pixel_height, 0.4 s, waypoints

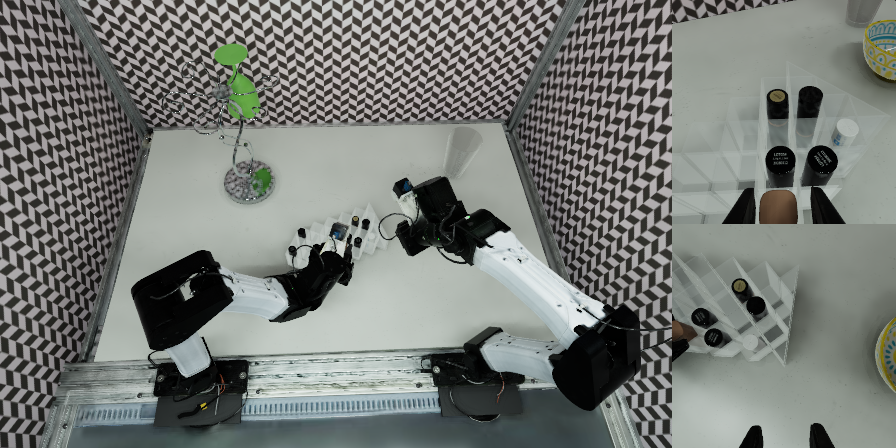R 155 769 430, -29 83 48, 86 0 52, 26. L 19 847 431, 38 41 83, 91 -1 -41, 31. Camera 933, 0 86 50, 100 0 0

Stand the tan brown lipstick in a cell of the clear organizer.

R405231164500500500499 L341245171506525490501
